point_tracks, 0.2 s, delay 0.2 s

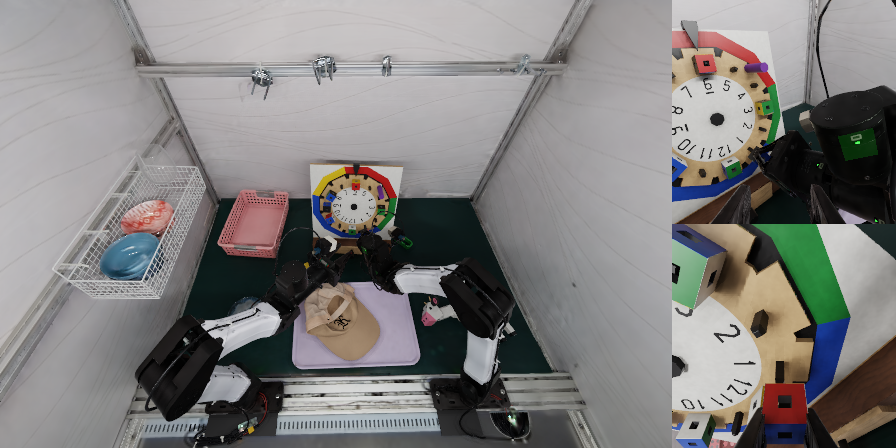R 107 40 947, -10 -51 85, 48 72 49, 25. L 19 76 772, 69 -56 47, 73 53 -44, 36. Camera 881, 0 -64 -77
0: (374.1, 256.7, 0.845)
1: (363.8, 230.9, 0.936)
2: (369.4, 240.0, 0.958)
10: (311.9, 278.3, 0.716)
11: (350.1, 256.5, 0.759)
12: (335.7, 245.3, 0.784)

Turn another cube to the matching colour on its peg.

0: (374.3, 255.9, 0.845)
1: (364.3, 230.9, 0.937)
2: (368.6, 238.1, 0.955)
10: (311.9, 278.3, 0.716)
11: (350.0, 256.4, 0.760)
12: (335.8, 245.4, 0.784)
